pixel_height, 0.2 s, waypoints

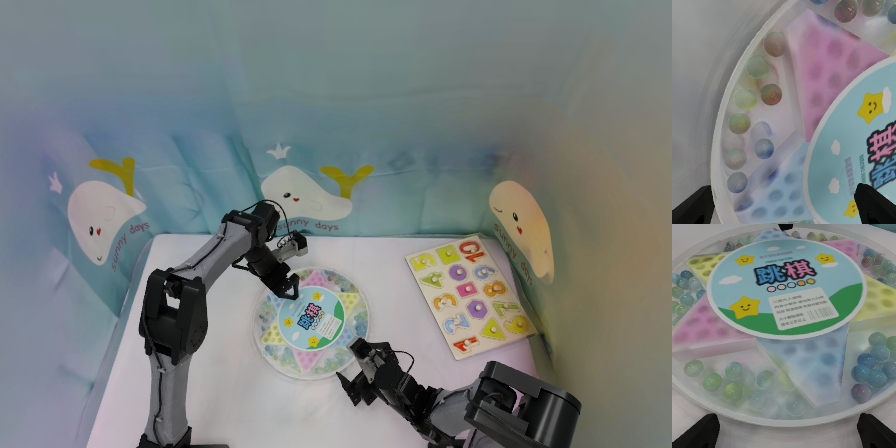R 21 960 281, -59 51 62, 73 0 69, 92. L -156 940 463, 32 94 -13, 65 -32 -69, 92. Camera 984, -2 82 57, 100 2 0

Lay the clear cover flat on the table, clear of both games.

R346353066506497509500 L285289080493503496500
